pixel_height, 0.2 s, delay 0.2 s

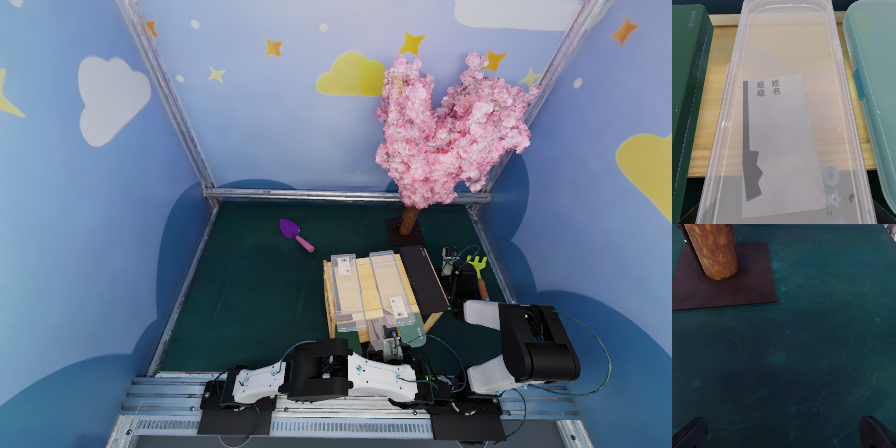R 381 830 494, 8 55 83, 100 -4 -7, 92. L 158 849 247, -10 61 78, 99 -1 14, 75. Camera 899, 2 77 64, 100 -2 0

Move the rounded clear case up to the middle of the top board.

L385348052503501502485
